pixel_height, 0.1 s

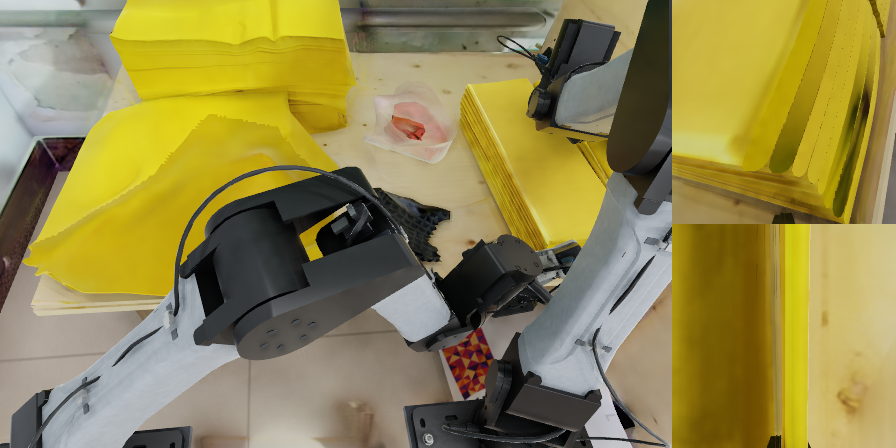R 454 390 546, 84 32 44, 34 -94 3, 7. L 303 520 342, 71 34 62, 44 48 -76, 0. Camera 545, 4 79 61, 100 -5 0

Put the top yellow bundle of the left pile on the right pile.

R612111147499500500493
